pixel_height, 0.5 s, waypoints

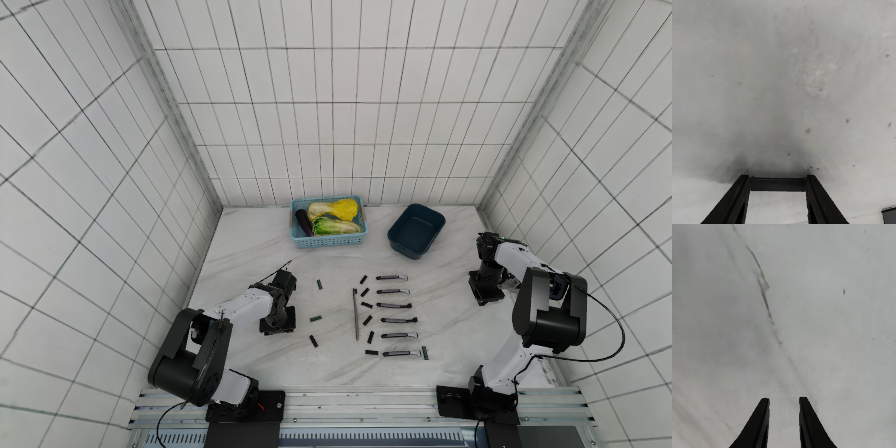R 456 841 400, 14 98 -13, 5 -14 -99, 22. L -177 879 324, 0 100 5, 99 0 13, 37. Camera 892, -1 76 65, 100 1 0

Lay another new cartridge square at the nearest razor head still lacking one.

R480300051500500500499 L288321039507512496463
